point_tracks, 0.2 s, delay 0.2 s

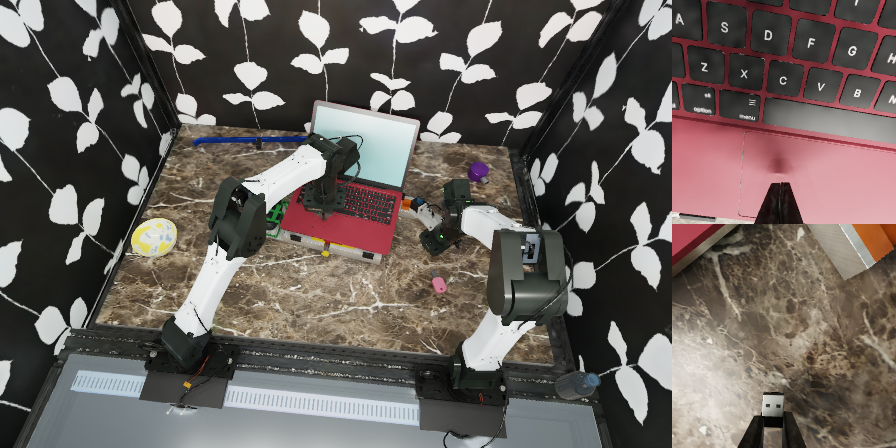R 246 54 1004, -19 30 93, 82 -48 32, 12. L -30 -22 1010, -2 54 84, 100 9 -4, 0. Camera 909, 2 -54 -84
0: (449.0, 231.4, 0.892)
1: (423.3, 247.0, 0.999)
2: (432.2, 241.1, 1.010)
10: (324.7, 187.9, 0.909)
11: (328.6, 216.1, 1.010)
12: (321.2, 215.5, 1.010)

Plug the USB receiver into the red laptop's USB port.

0: (445.8, 205.7, 0.901)
1: (420.0, 224.3, 1.006)
2: (424.3, 219.8, 1.014)
10: (324.4, 188.4, 0.912)
11: (328.5, 216.5, 1.012)
12: (321.2, 215.8, 1.013)
